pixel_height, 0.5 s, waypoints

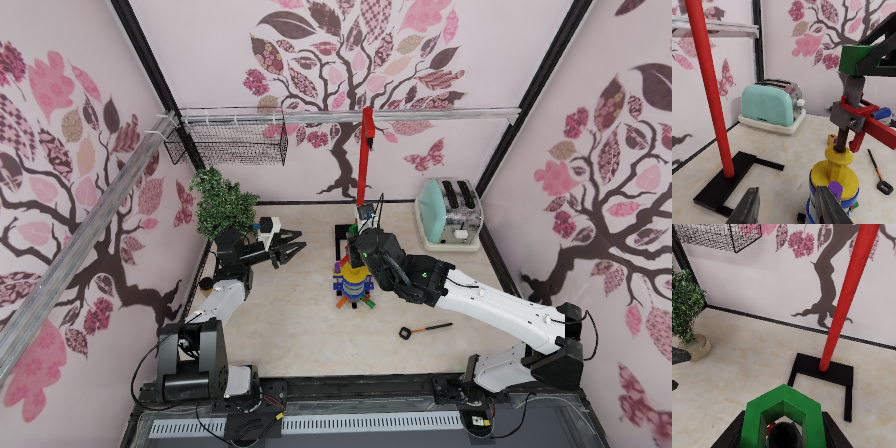R 51 546 426, -29 37 88, 95 0 31, 40. L -109 609 457, 93 0 37, 37 1 -93, 34. Camera 894, -1 76 65, 100 1 0

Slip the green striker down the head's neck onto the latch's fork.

R357237334500500500460 L299240284500500500501
